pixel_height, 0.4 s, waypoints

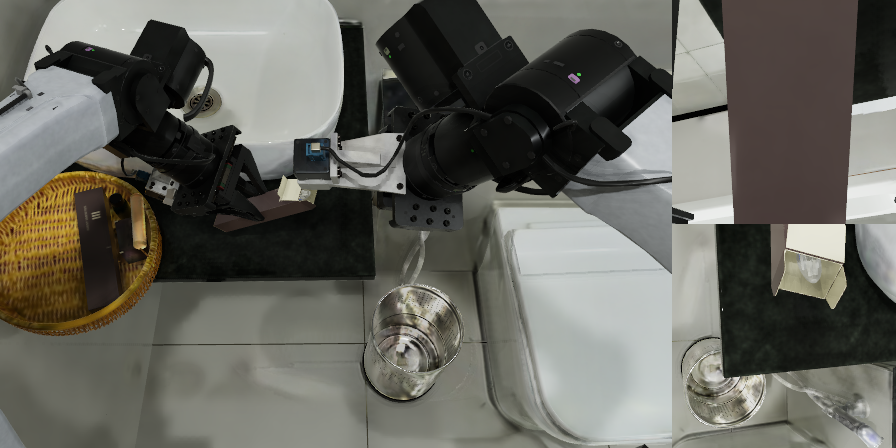R 52 447 287, -34 89 31, 1 -32 95, 18. L -90 558 338, 60 80 -6, 22 -10 97, 27. Camera 701, 1 87 49, 100 -1 0

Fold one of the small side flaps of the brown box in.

R363191235499507524499 L250198137517494525498
